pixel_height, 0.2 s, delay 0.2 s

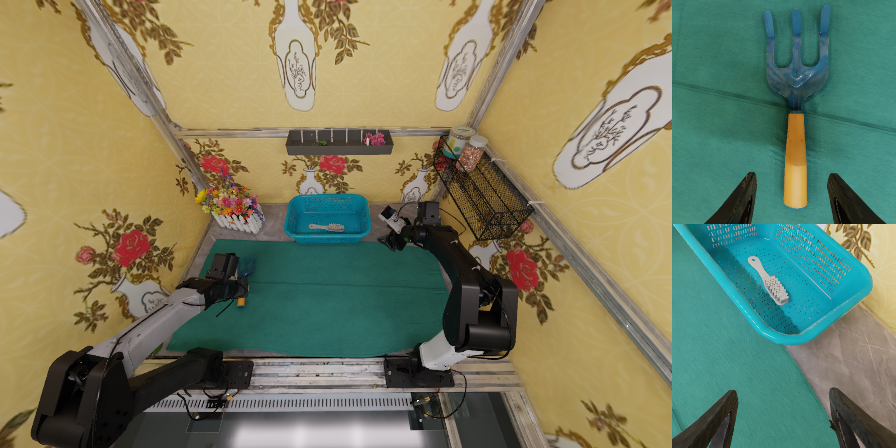R 179 626 477, -56 64 53, 61 -12 78, 67. L -366 729 311, -18 89 41, 98 12 17, 57. Camera 805, -1 77 64, 100 1 0

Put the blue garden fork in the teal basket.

R386233177500500499501 L237288076500500500498
